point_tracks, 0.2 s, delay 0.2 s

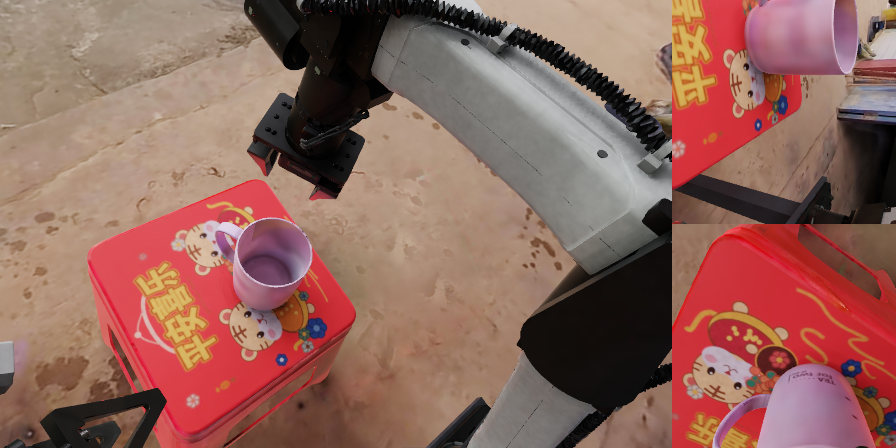R -52 -54 481, -32 40 86, 88 46 11, 57. L -174 162 330, 43 -26 86, 68 -53 -50, 83. Camera 544, 28 -47 -84
0: (321.6, 116.1, 0.378)
1: (264.0, 163.8, 0.476)
2: (321.0, 194.2, 0.485)
10: (-64.1, 566.5, 0.227)
11: (153.0, 401.5, 0.304)
12: (100.6, 437.8, 0.356)

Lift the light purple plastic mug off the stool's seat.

0: (338.2, 154.0, 0.346)
1: (274.1, 197.9, 0.445)
2: (332.8, 232.5, 0.450)
10: (-112.9, 569.4, 0.208)
11: (115.2, 376.8, 0.270)
12: (101.7, 424.6, 0.331)
